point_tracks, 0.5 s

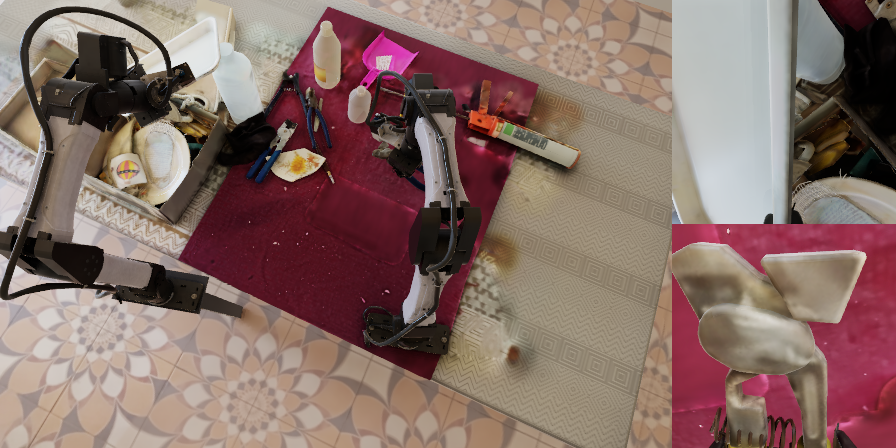R 168 -138 946, -1 29 96, 64 -74 23, 48. L -355 -272 832, 18 -34 92, 41 88 24, 5. Camera 1015, 0 -28 -96
0: (417.1, 141.0, 0.832)
1: (398.2, 176.0, 0.938)
2: (415.2, 156.0, 0.954)
10: (128.1, 96.4, 0.721)
11: (169.1, 99.8, 0.835)
12: (163.0, 88.3, 0.829)

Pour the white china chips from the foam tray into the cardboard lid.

0: (417.0, 141.1, 0.832)
1: (403.6, 169.6, 0.944)
2: (409.8, 162.2, 0.949)
10: (199.2, 159.9, 0.740)
11: (216.6, 150.2, 0.854)
12: (215.4, 139.5, 0.845)
